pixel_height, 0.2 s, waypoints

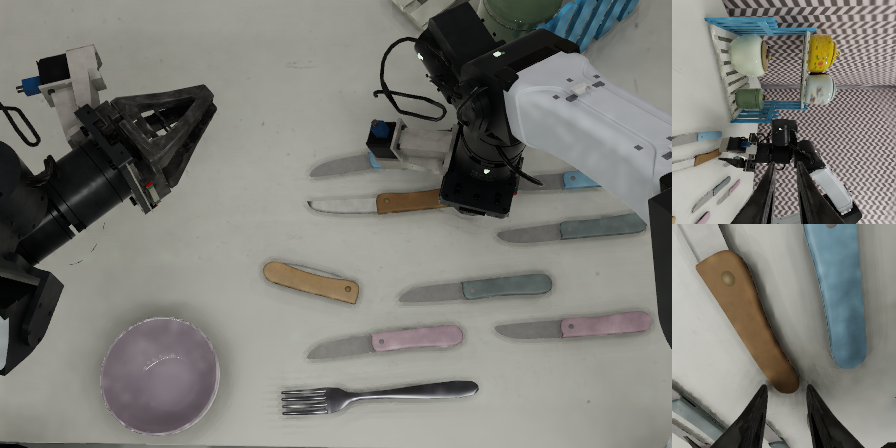R 133 837 319, 1 100 0, 24 -1 97, 35. L -122 652 329, 76 3 64, 2 -100 3, 20. Camera 853, -1 95 32, 100 1 0

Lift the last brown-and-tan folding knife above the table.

R473191032498500501501 L199102204501500499501
